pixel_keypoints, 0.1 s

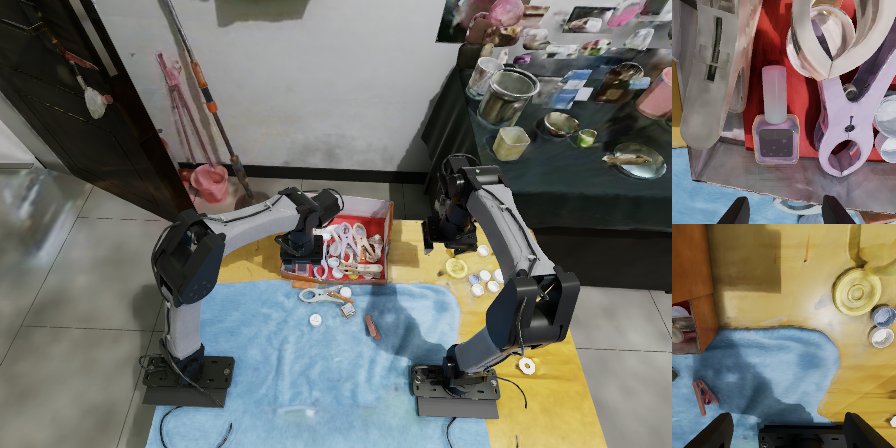R 250 61 860, -3 56 83, 100 5 0, 69. L -84 104 944, -3 57 82, 100 1 3, 45. Camera 923, 3 -55 -83

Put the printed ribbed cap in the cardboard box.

R620495500585537500624539500 L469544445486580451455579452
